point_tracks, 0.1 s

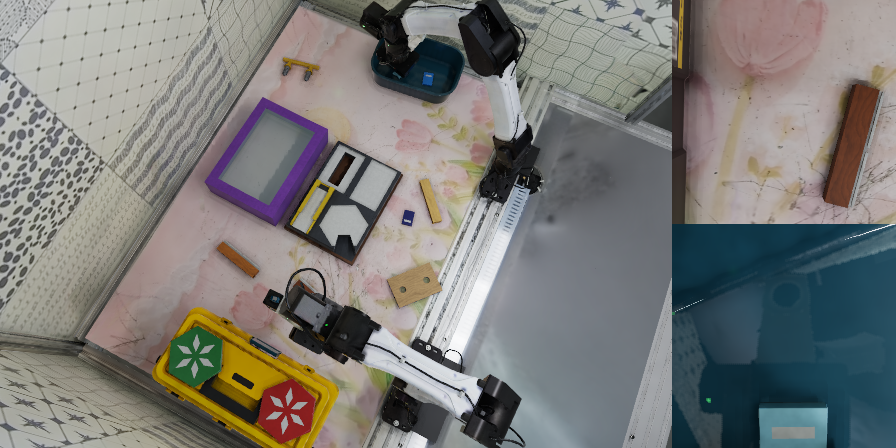R 177 -439 1366, 17 11 98, 75 63 -20, 43. L -65 200 1011, -37 10 92, 44 -85 27, 46. Camera 1189, 0 -31 -95
0: (397.1, 48.1, 1.248)
1: (390.3, 61.8, 1.372)
2: (407.7, 74.5, 1.360)
10: (324.9, 325.1, 0.900)
11: (312.2, 305.8, 1.020)
12: (297.6, 334.5, 1.002)

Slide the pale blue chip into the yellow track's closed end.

0: (397.2, 50.6, 1.254)
1: (390.7, 64.3, 1.378)
2: (407.6, 76.6, 1.365)
10: (324.8, 325.1, 0.900)
11: (312.2, 305.9, 1.020)
12: (297.7, 334.5, 1.002)
